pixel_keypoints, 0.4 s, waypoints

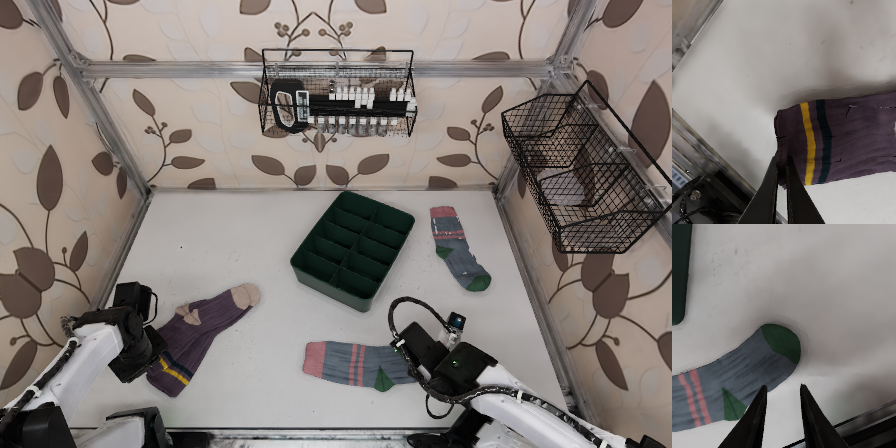R 208 300 814, 17 23 96, 89 38 -24, 33. L -420 306 836, -23 57 79, 64 -52 56, 8. Camera 892, -1 -64 -77

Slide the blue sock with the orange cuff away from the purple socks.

R605729502591709502617730495 L292667501310686503301695510
